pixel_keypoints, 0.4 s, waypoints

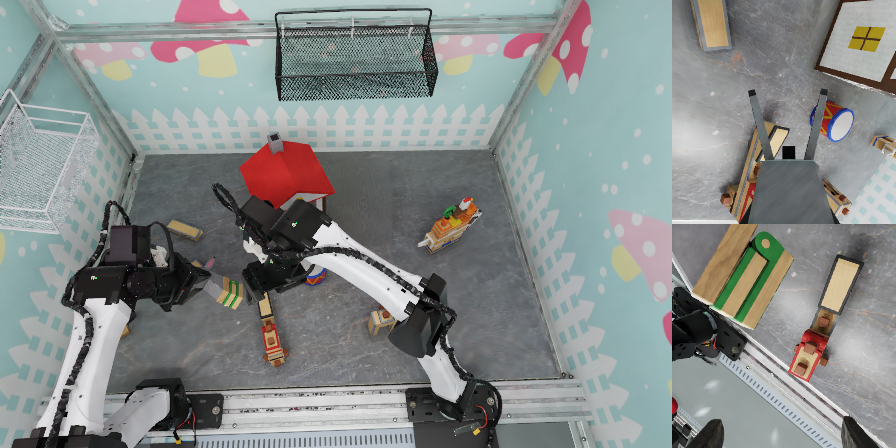R -140 141 808, -38 64 67, 75 -22 63, 68. L -284 120 851, 42 10 90, 55 -82 -17, 28. Camera 986, 2 -51 -86

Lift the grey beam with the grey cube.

R426576548406624578442606546 L305596496349584509343593502
